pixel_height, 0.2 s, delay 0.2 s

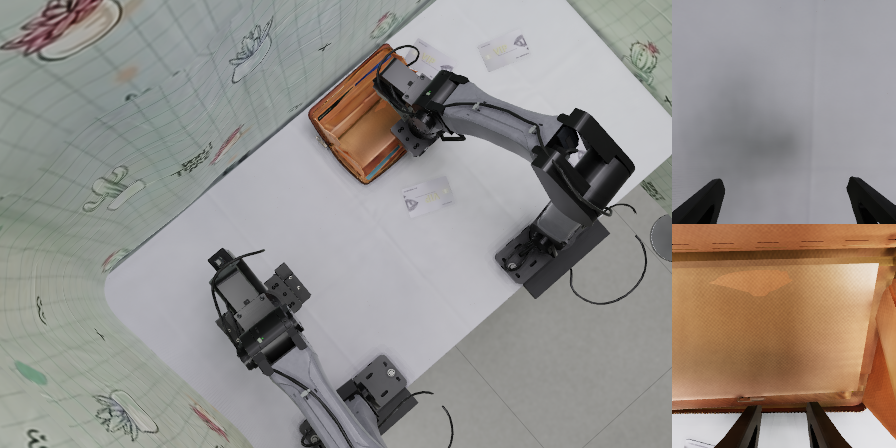R 143 1259 278, -2 100 3, 73 -1 68, 35. L -127 1162 -20, -17 97 19, 76 0 65, 92. Camera 1280, 0 100 9, 100 0 0

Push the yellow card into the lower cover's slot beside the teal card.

R418132021502501501499 L261300117
